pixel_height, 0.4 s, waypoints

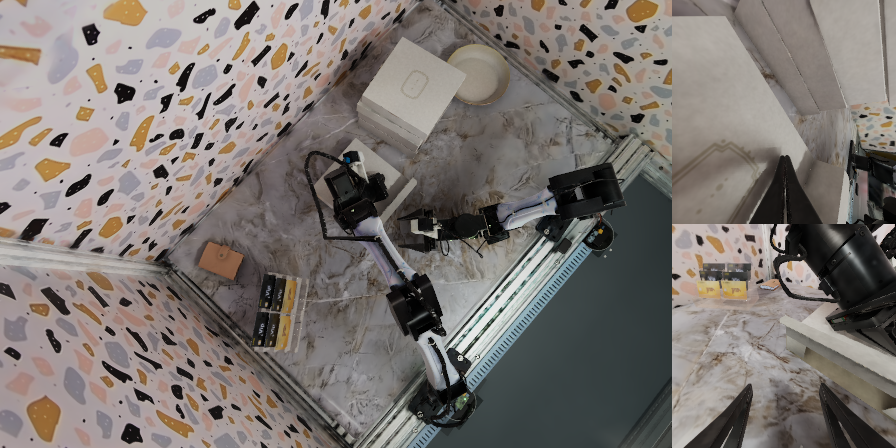R 180 1107 157, -94 33 -2, -2 1 100, 69. L 124 1107 307, 51 60 61, 70 -70 10, 0. Camera 1164, 0 99 16, 100 0 0

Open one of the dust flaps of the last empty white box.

R393232033502510495501 L380180049497498504500
